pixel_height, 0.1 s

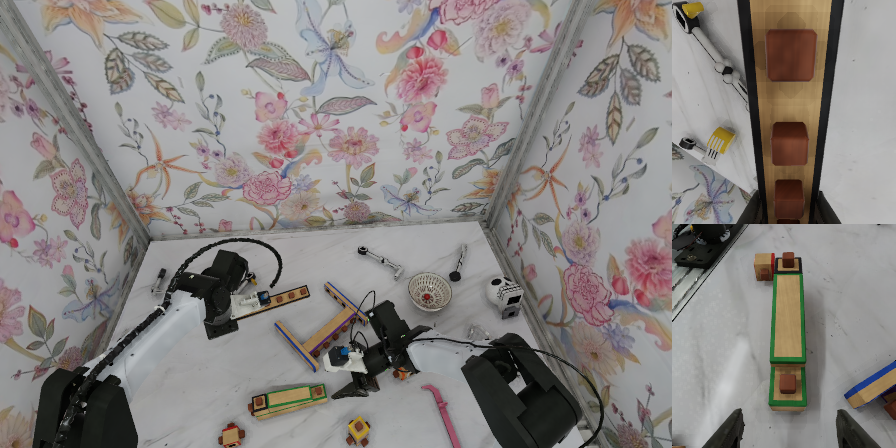R -25 800 289, -83 51 -22, -24 2 97, 57. L -292 744 415, -26 91 32, 34 40 -85, 31. Camera 866, -2 72 70, 100 2 0

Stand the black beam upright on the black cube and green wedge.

R331384063502500501501 L220319122500500500469
